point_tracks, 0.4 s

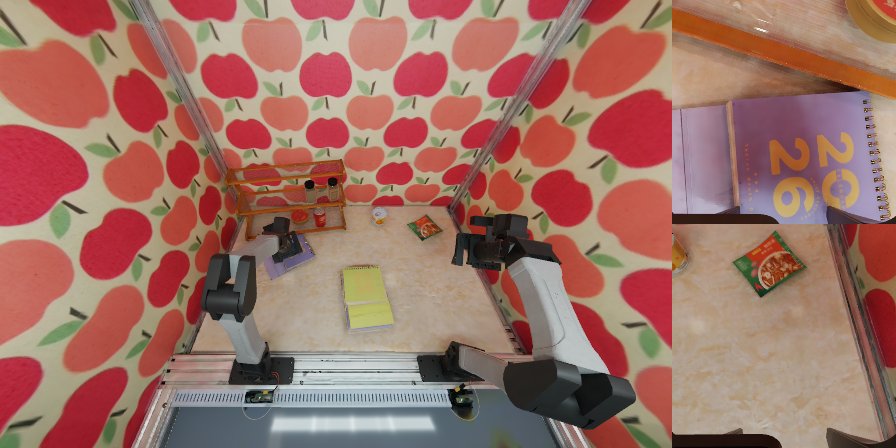R 435 135 668, 9 12 99, 99 12 -11, 74. L -202 149 891, -7 23 97, 91 -38 15, 74. Camera 799, -1 -65 -76
0: (489.4, 267.7, 0.549)
1: (450.9, 262.2, 0.673)
2: (480.4, 266.3, 0.663)
10: (286.2, 255.3, 0.775)
11: (300.8, 253.0, 0.898)
12: (281.0, 261.6, 0.884)

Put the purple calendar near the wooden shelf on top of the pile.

0: (489.4, 267.8, 0.549)
1: (450.9, 262.3, 0.673)
2: (480.4, 266.3, 0.663)
10: (293.1, 258.0, 0.763)
11: (309.0, 259.6, 0.881)
12: (289.2, 268.9, 0.867)
